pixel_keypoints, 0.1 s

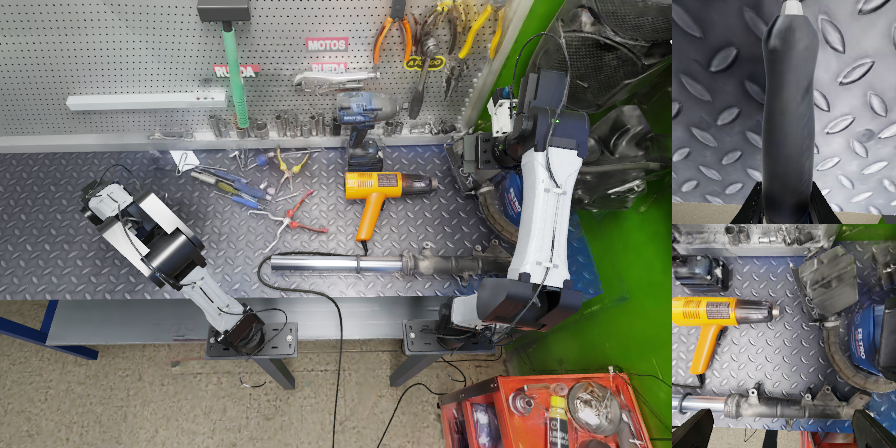R 303 -131 784, -2 -1 100, 100 -3 2, 92. L -444 71 973, 0 48 88, 100 -9 5, 28. Camera 949, 1 -47 -88

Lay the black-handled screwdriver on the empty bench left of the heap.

R679386500 L303518514329550511320551514
